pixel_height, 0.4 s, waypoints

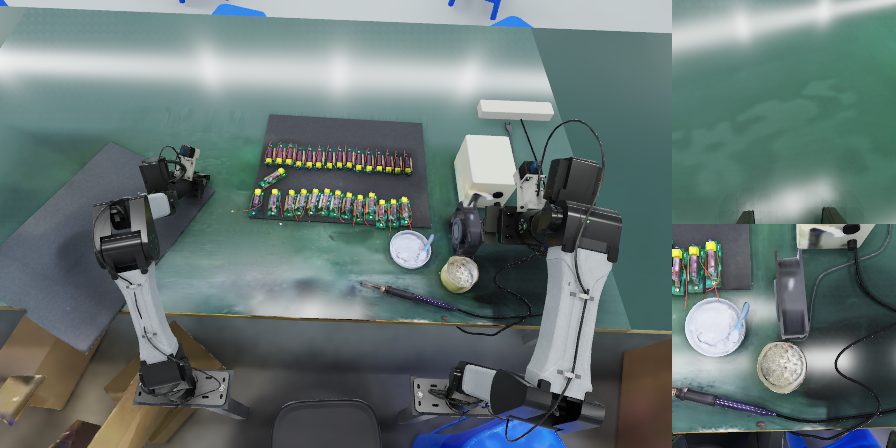R 350 666 374, 2 87 49, 100 0 -4, 92. L -376 968 701, 29 56 78, 94 -3 -33, 33. Camera 981, 2 87 49, 100 -2 0

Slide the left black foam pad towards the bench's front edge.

R509227316 L201174022500499500531
